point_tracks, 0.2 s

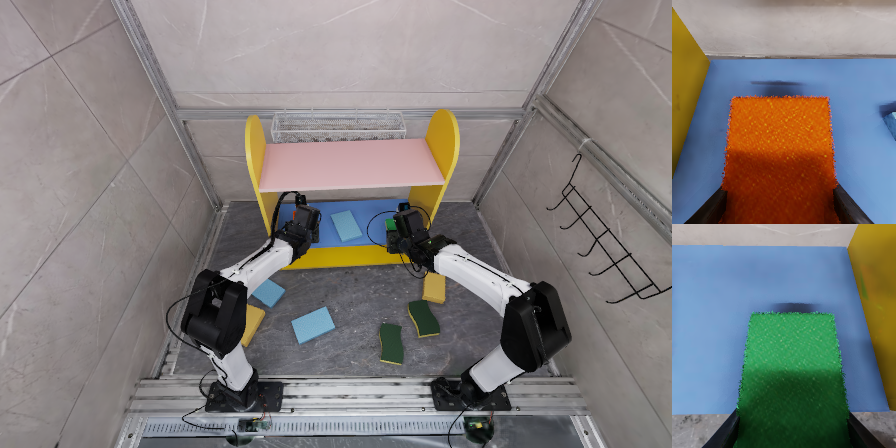R 205 43 892, -2 -12 99, 100 -6 1, 56. L -111 13 920, -8 -19 98, 100 -4 7, 57. Camera 888, 0 -64 -77
0: (409.2, 244.6, 0.772)
1: (387.1, 238.0, 0.891)
2: (410.5, 236.6, 0.892)
10: (301.6, 236.1, 0.802)
11: (314.6, 227.4, 0.923)
12: (291.6, 228.4, 0.917)

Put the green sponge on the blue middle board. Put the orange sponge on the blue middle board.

0: (402.9, 232.4, 0.801)
1: (381.6, 224.0, 0.916)
2: (403.8, 222.9, 0.919)
10: (302.0, 234.8, 0.809)
11: (315.6, 225.1, 0.928)
12: (292.7, 226.3, 0.924)
